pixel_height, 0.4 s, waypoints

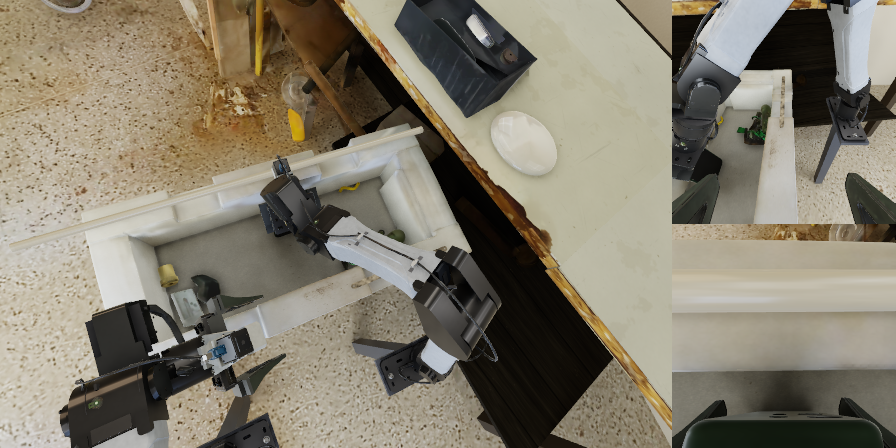R 26 754 273, -20 82 53, 93 -2 38, 82. L -1 551 -4, 87 32 38, 40 1 -92, 91. Camera 993, 18 94 29, 98 -19 0

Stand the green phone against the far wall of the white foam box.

R281200237498498502488 L267329443500500500501
